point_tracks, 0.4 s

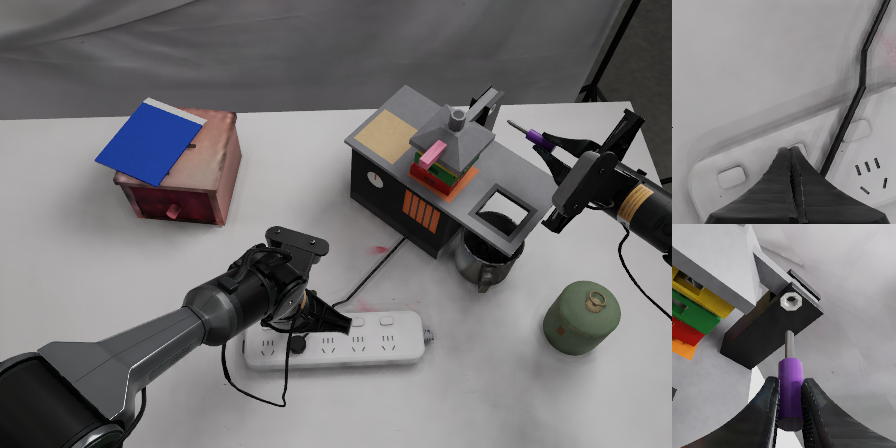R 268 -100 775, -52 -57 64, 49 -81 -32, 13. L -55 125 835, 7 30 95, 95 27 -15, 0. Camera 847, 0 -51 -86
0: (625.7, 196.3, 0.698)
1: (539.9, 156.4, 0.780)
2: (555.7, 134.1, 0.769)
10: (282.6, 299.3, 0.721)
11: (302.8, 317.4, 0.834)
12: (289.0, 313.1, 0.837)

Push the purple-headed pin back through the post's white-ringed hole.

0: (615.3, 187.3, 0.696)
1: (533.0, 144.0, 0.776)
2: (542.2, 130.3, 0.769)
10: (282.7, 299.2, 0.721)
11: (302.8, 317.4, 0.834)
12: (289.0, 313.1, 0.837)
